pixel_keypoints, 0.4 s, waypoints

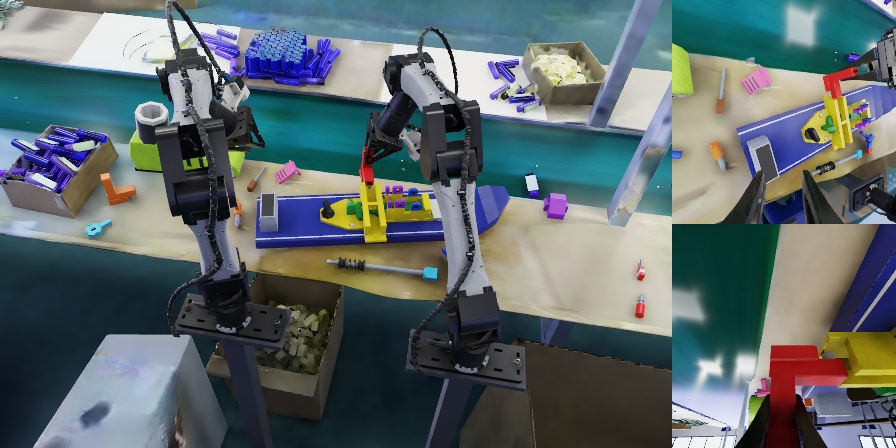R 73 -148 1330, -44 64 63, 8 73 -68, 18. L -165 -157 1191, 49 31 81, 87 -16 -46, 31. Camera 970, 0 -67 -74

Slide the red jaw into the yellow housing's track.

R560339497532395493533403502 L379340500429377499407388501
